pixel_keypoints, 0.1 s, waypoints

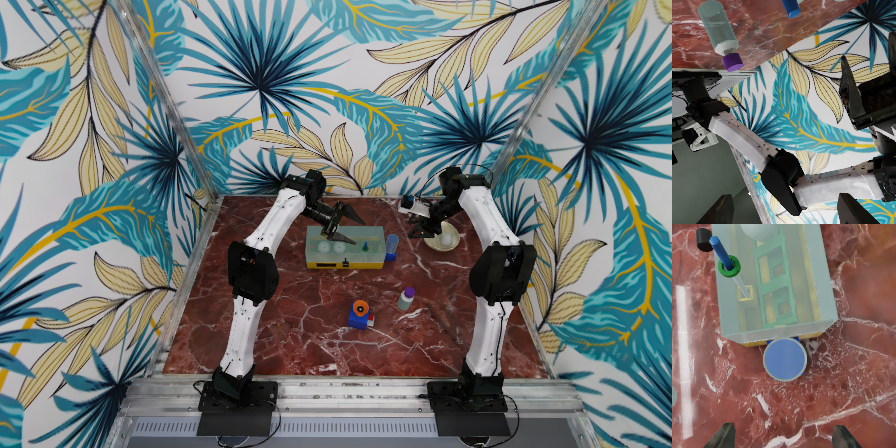R 243 15 902, -56 45 69, 17 -76 63, 55. L 59 24 802, 88 46 12, 43 -88 22, 59. Camera 889, 1 -62 -78

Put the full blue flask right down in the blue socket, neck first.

R606479495575522493575491499 L484483499527492500514533498
